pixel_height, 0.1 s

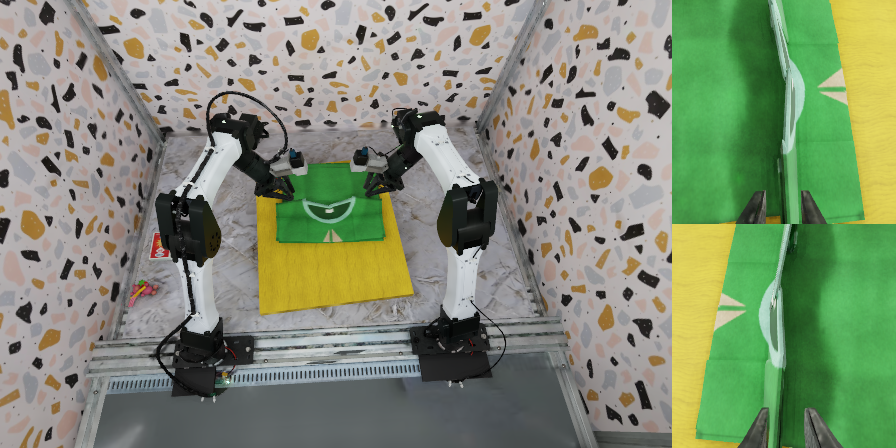R 92 788 548, -62 76 -18, -13 13 98, 23. L -120 786 533, 63 77 -14, -1 -17 -99, 23. Camera 960, 0 87 49, 100 -1 0

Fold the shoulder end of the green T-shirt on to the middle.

R369186178509500501501 L289189181510500499501
